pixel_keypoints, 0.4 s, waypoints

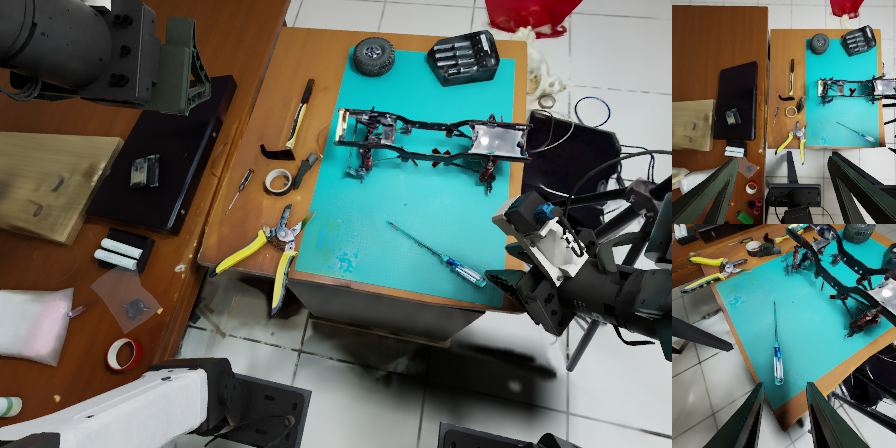R 209 49 483, -44 -14 89, 69 -69 24, 43. L -164 -128 354, 17 -8 98, 98 14 -16, 92. Camera 559, -10 -39 -92

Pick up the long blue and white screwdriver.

R757601532643588516667535516
